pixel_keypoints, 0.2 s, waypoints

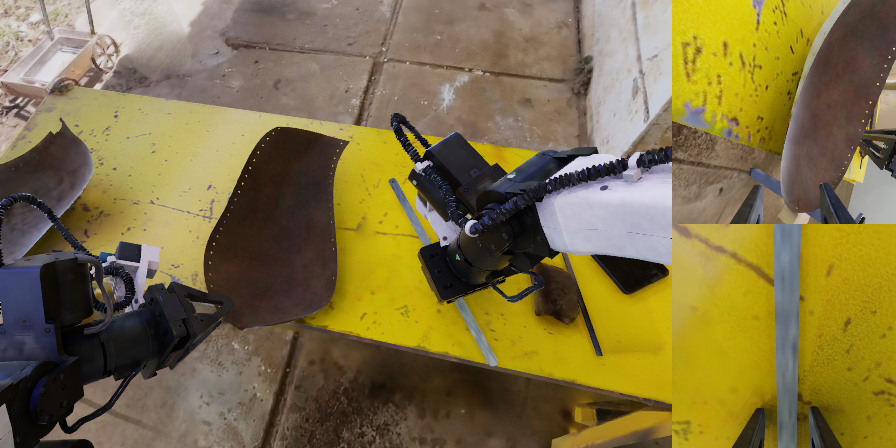R 150 73 582, -2 37 93, 94 -32 15, 28. L -145 108 542, 65 -11 75, 54 -63 -56, 37. Camera 553, -5 -53 -85

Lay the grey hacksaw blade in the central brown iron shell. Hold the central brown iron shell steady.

R640547521597595519626579517 L286668511389599519372632512
